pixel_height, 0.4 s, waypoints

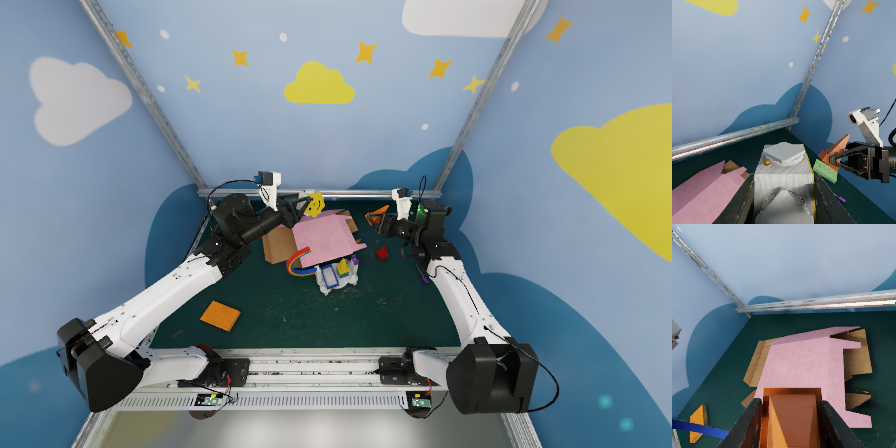R 135 509 442, -66 31 69, 73 49 47, 38. L -87 408 425, 70 1 71, 67 -34 -66, 38. Camera 800, 1 78 63, 100 -2 0

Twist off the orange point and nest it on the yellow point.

R370231257498506476494 L289208402498483511462
